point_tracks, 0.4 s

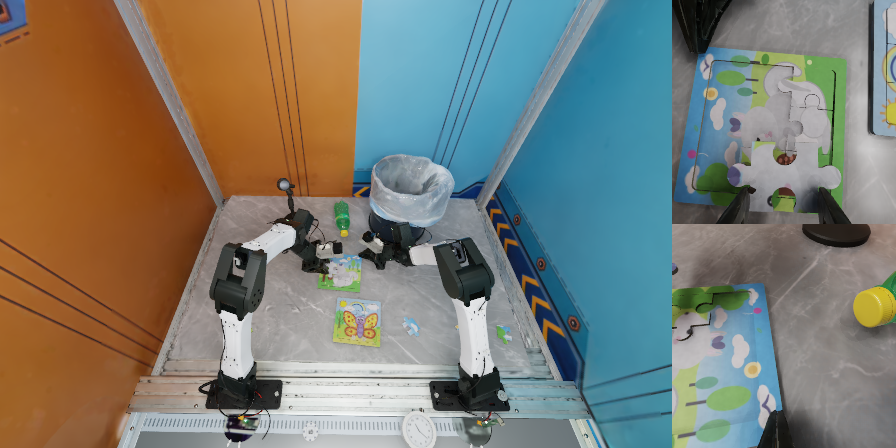R 97 118 1043, -82 14 55, 28 -75 60, 0. L -34 148 959, 55 55 63, -3 76 -64, 40. Camera 897, -1 -64 -77
0: (391.6, 252.8, 0.977)
1: (361.3, 257.6, 1.037)
2: (362.5, 253.2, 1.049)
10: (304.5, 249.6, 0.884)
11: (325.6, 274.3, 0.940)
12: (326.5, 259.2, 0.979)

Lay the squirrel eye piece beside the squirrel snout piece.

0: (391.9, 255.0, 0.982)
1: (362.1, 260.2, 1.044)
2: (363.4, 256.0, 1.056)
10: (315.1, 244.4, 0.909)
11: (334.1, 269.7, 0.963)
12: (336.0, 256.0, 0.999)
